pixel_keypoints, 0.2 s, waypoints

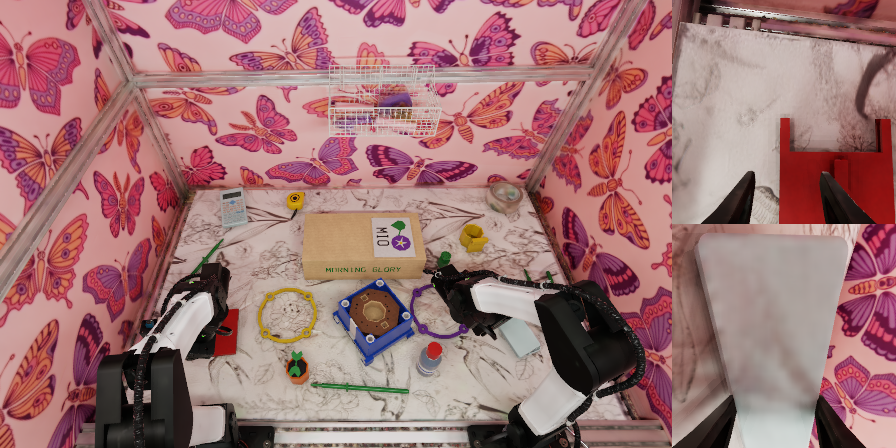R 408 221 891, 75 21 63, 59 -65 -48, 59. L -331 279 836, -49 59 64, -11 -77 62, 48. Camera 880, -1 -64 -77

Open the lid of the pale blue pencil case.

R641632501655646498679624501 L370649500359662498355702503
